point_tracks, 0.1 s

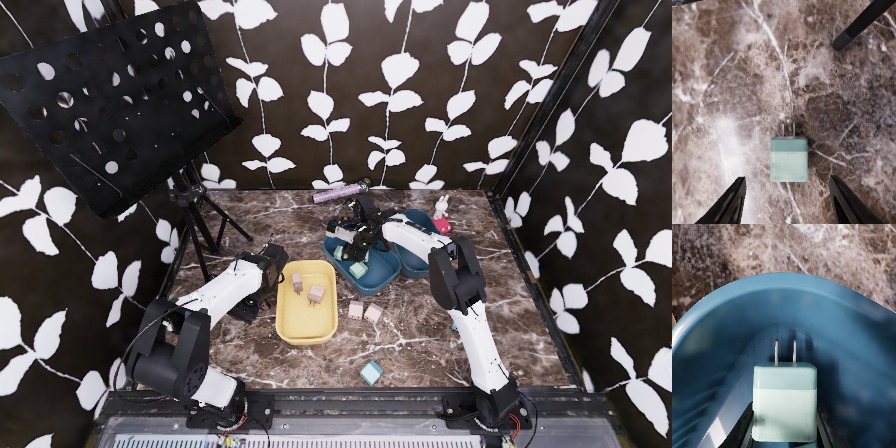R 35 96 1010, -46 46 76, 36 -69 63, 41. L -258 224 846, -50 48 72, 21 -74 63, 64. Camera 867, 1 -64 -77
0: (366.4, 237.8, 0.919)
1: (343.5, 260.5, 0.991)
2: (349.8, 246.6, 1.029)
10: (255.0, 292.0, 0.759)
11: (247.5, 292.5, 0.873)
12: (235.2, 320.6, 0.820)

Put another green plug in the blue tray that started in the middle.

0: (365.6, 238.2, 0.922)
1: (345.0, 254.9, 1.010)
2: (347.1, 250.2, 1.022)
10: (255.0, 292.1, 0.759)
11: (247.5, 292.6, 0.873)
12: (235.1, 320.7, 0.819)
